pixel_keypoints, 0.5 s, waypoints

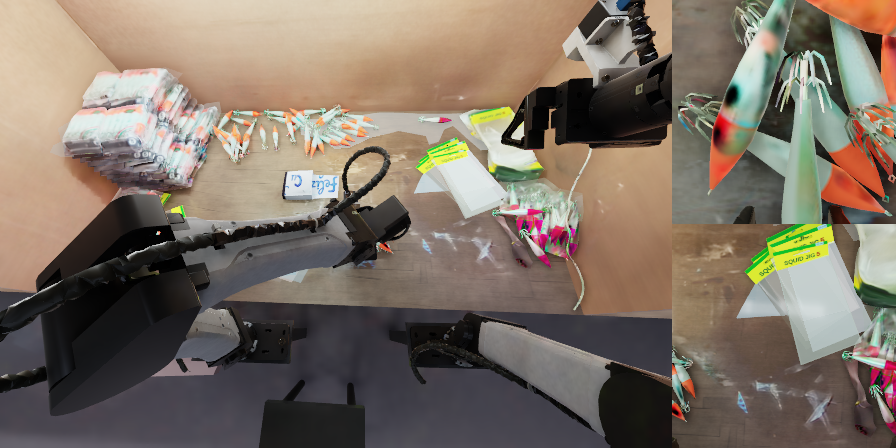R 289 -122 328, 3 -6 100, 100 -2 -3, 93. L 35 52 570, 3 10 99, 100 -2 -3, 34. Camera 568, -4 -40 -91

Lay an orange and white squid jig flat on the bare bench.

R822306500 L517531500521532500509532499
